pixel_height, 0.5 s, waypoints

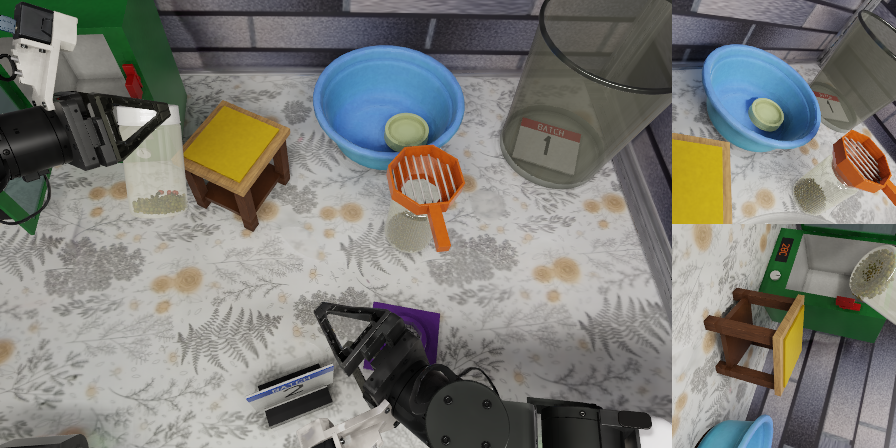R 13 487 143, -69 32 65, -30 -94 15, 90. L -200 392 359, 72 30 62, 67 -52 -53, 62. Camera 709, 1 87 49, 100 -2 0

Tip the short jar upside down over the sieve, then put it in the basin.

R355314276540492523501 L209133321473528486478
